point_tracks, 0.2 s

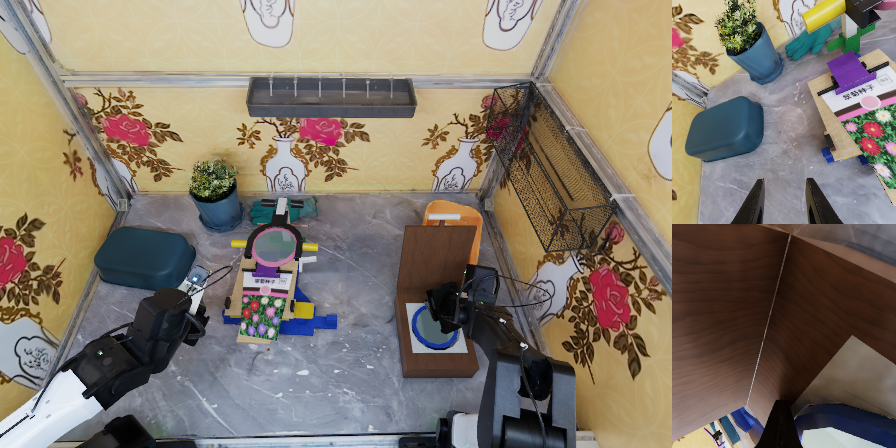R 227 189 930, -29 4 95, 28 96 4, 0. L -291 150 771, -3 -30 95, 87 47 17, 29. Camera 902, 1 -65 -76
0: (459.4, 310.5, 0.815)
1: (428.5, 298.1, 0.929)
2: (430.8, 305.9, 0.930)
10: (167.9, 332.6, 0.656)
11: (202.6, 303.9, 0.775)
12: (179.8, 293.2, 0.767)

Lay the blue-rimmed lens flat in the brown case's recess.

0: (461.1, 313.3, 0.808)
1: (430.9, 298.3, 0.923)
2: (433.1, 306.2, 0.925)
10: (149.7, 331.5, 0.652)
11: (193.4, 309.8, 0.770)
12: (169.9, 301.5, 0.770)
